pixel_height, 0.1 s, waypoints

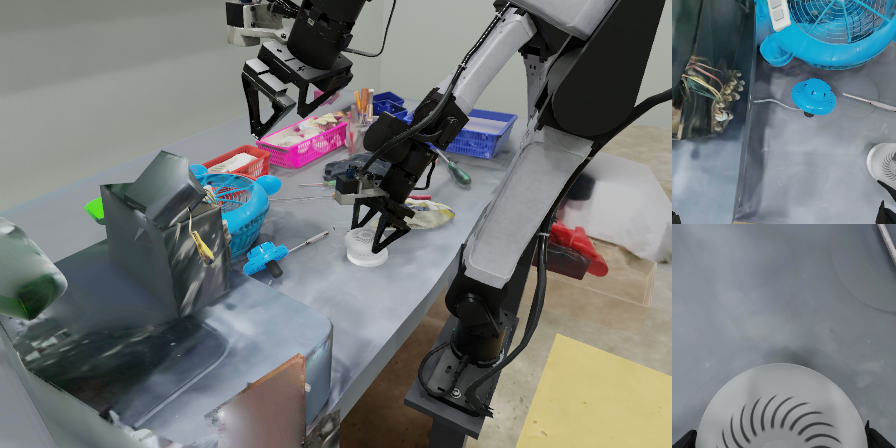R 56 451 693, -50 83 -24, -41 2 91, 75. L -66 168 529, -43 87 25, 50 0 86, 92. Camera 494, 0 52 85, 100 0 0

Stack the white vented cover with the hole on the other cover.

R368243026503501497487 L283117326
